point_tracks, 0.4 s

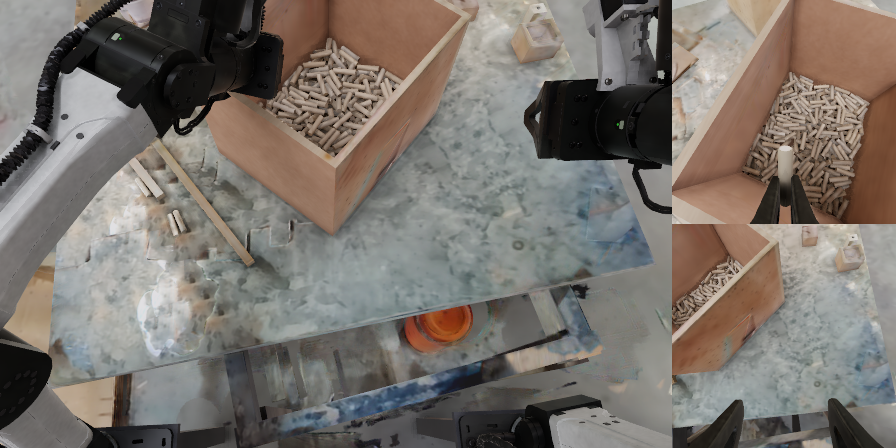R 230 -110 481, -10 -27 96, 99 -5 9, 60. L -95 -209 590, 20 -38 91, 96 24 -11, 8. Camera 741, 2 -37 -93
0: (648.7, 123.0, 0.366)
1: (524.4, 117.0, 0.478)
2: (598.7, 114.6, 0.485)
10: (219.3, 63.0, 0.481)
11: (270.4, 58.6, 0.588)
12: (248.9, 54.1, 0.591)

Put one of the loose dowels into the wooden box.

0: (644.7, 143.3, 0.379)
1: (527.2, 151.8, 0.496)
2: (601.0, 151.1, 0.500)
10: (320.8, 28.2, 0.504)
11: (367.3, 16.0, 0.596)
12: (353.4, 9.6, 0.599)
